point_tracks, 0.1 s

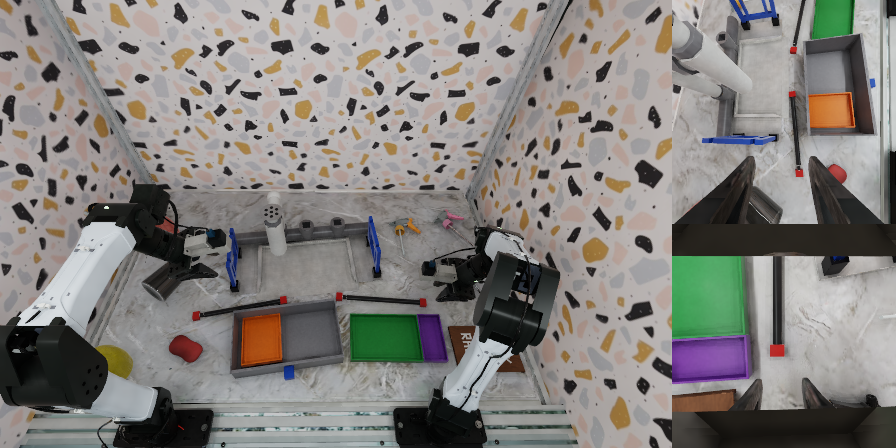R 283 185 908, -46 55 70, 6 -77 64, 44. L -283 92 765, 53 39 75, 12 85 -52, 52. Camera 873, 1 -64 -77
0: (471.9, 271.9, 0.824)
1: (440.8, 302.1, 0.887)
2: (437.5, 281.3, 0.928)
10: (165.8, 245.9, 0.675)
11: (212.2, 278.1, 0.746)
12: (214.6, 249.8, 0.784)

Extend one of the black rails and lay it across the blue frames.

0: (471.6, 272.4, 0.824)
1: (440.1, 303.0, 0.885)
2: (436.6, 282.2, 0.926)
10: (165.8, 245.9, 0.675)
11: (212.1, 278.1, 0.746)
12: (214.6, 249.8, 0.784)
